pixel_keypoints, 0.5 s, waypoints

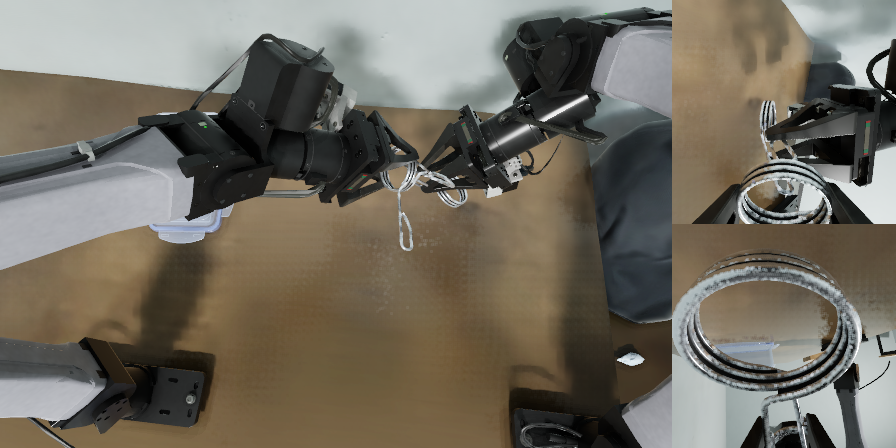R 129 -64 495, -74 41 54, 13 87 -48, 26. L 73 -73 456, 83 2 56, 51 -42 -75, 56. Camera 565, -5 -39 -92

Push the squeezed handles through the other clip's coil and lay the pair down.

R668355485580419474583436499 L476397500566403534548426468
